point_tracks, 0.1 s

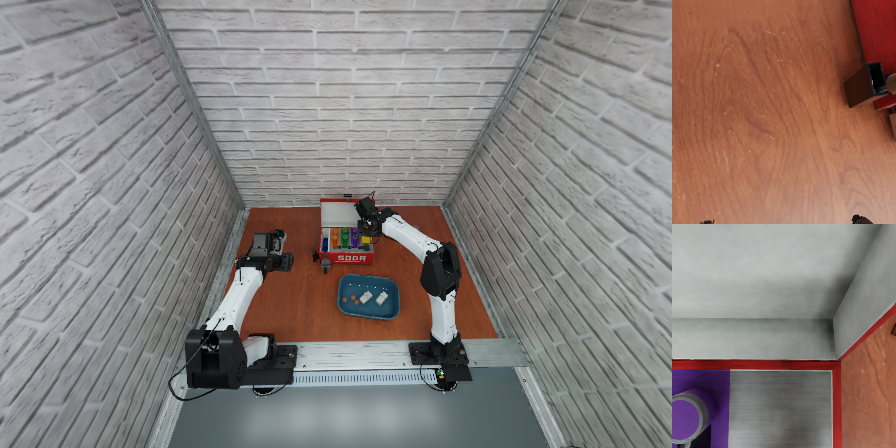R 139 31 962, 1 17 99, 100 2 -1, 49. L -204 141 859, 16 8 98, 98 9 -17, 56. Camera 906, 0 -63 -77
0: (371.2, 226.9, 0.844)
1: (359.4, 230.8, 0.963)
2: (374.9, 231.1, 0.962)
10: (271.1, 262.2, 0.741)
11: (294.0, 260.5, 0.853)
12: (276.0, 258.3, 0.866)

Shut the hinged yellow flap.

0: (371.2, 226.8, 0.844)
1: (359.5, 230.7, 0.963)
2: (374.7, 231.1, 0.962)
10: (271.1, 262.2, 0.741)
11: (294.0, 260.5, 0.853)
12: (276.0, 258.2, 0.866)
